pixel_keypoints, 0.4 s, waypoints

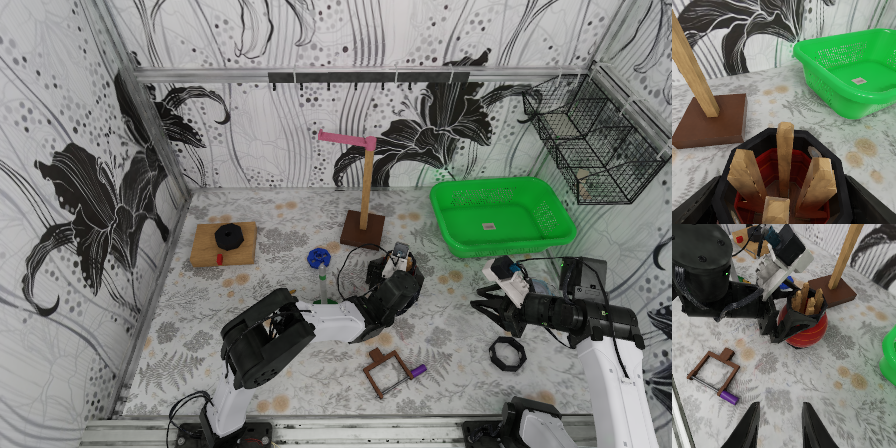R 294 152 750, -65 -3 76, 61 -61 50, 32. L 156 107 929, 33 -45 83, 93 28 -22, 82. Camera 919, 0 -63 -78

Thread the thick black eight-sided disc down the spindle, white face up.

R708630500638628498650597502 L552608497584575496542554499
